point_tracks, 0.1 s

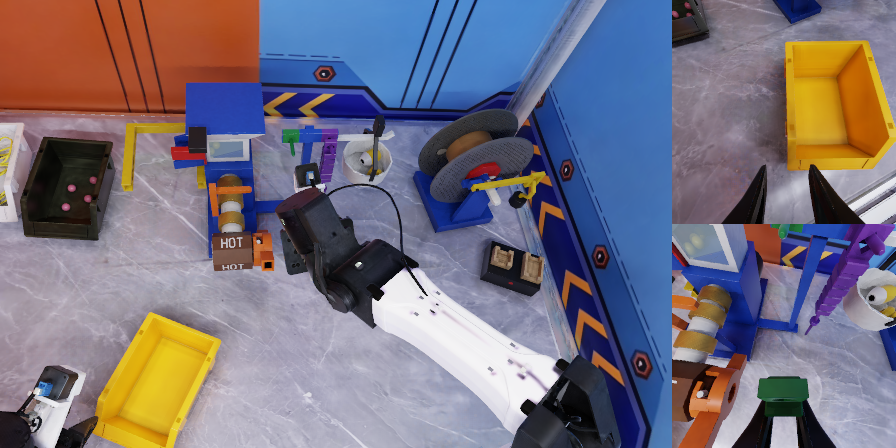R -41 8 777, -22 -27 94, 97 -20 17, 20. L -341 258 660, 12 -15 98, 93 36 -6, 37. Camera 847, 14 -50 -85
0: (324.7, 254.5, 0.664)
1: (296.7, 231.5, 0.773)
2: (321.8, 226.4, 0.780)
10: (7.3, 479.2, 0.543)
11: (96.5, 428.2, 0.659)
12: (57.6, 411.7, 0.662)

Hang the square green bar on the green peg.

0: (310.3, 236.5, 0.659)
1: (287.6, 197.0, 0.758)
2: (305.1, 196.1, 0.764)
10: (7.1, 479.3, 0.542)
11: (96.0, 428.0, 0.658)
12: (57.7, 411.8, 0.662)
